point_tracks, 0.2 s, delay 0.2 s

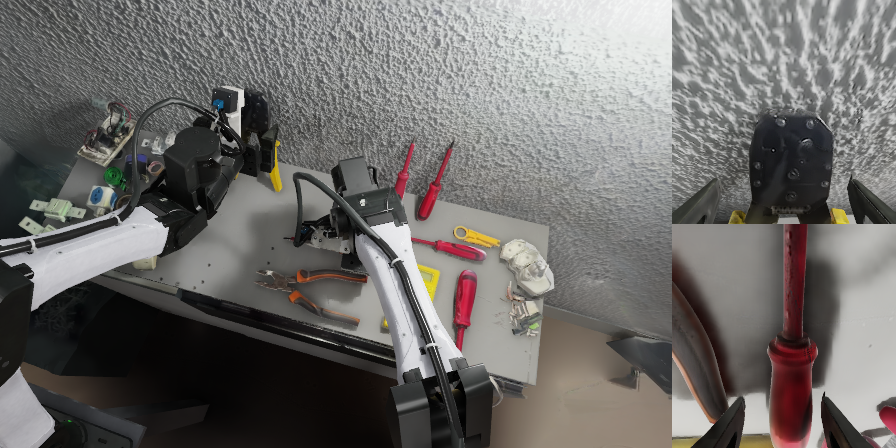R 54 53 758, 6 26 96, 18 -95 24, 53. L -151 -175 720, 28 -74 61, 95 28 -11, 88. Camera 750, 0 -36 -93
0: (365.7, 237.8, 0.642)
1: (361.9, 272.0, 0.749)
2: (368.3, 233.6, 0.767)
10: (218.1, 168.7, 0.646)
11: (278.6, 131.7, 0.714)
12: (221.1, 116.1, 0.726)

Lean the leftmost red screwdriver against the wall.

0: (366.9, 236.9, 0.646)
1: (365.1, 260.0, 0.758)
2: (368.0, 242.6, 0.766)
10: (218.1, 168.8, 0.647)
11: (278.9, 131.7, 0.714)
12: (220.7, 115.9, 0.726)
